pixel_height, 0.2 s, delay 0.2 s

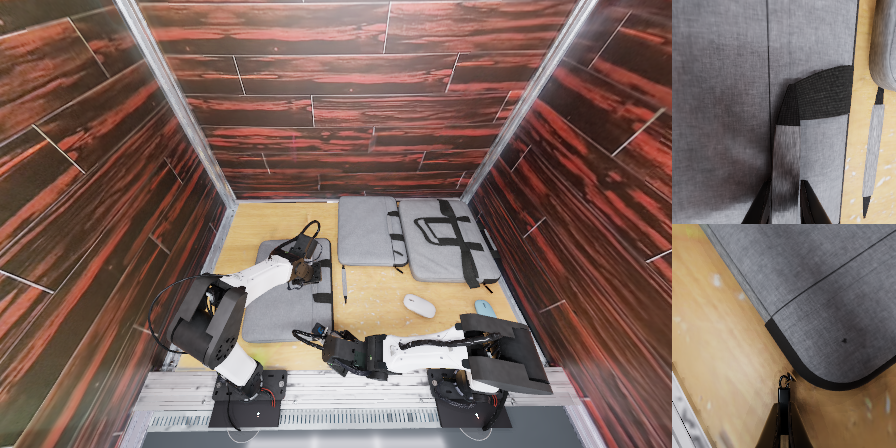R -16 782 132, -46 85 26, 52 2 86, 8. L -84 755 358, 23 94 26, 97 -25 3, 18. Camera 801, 0 78 63, 100 1 0

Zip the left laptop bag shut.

R322349019502502500492 L312277039501499504482
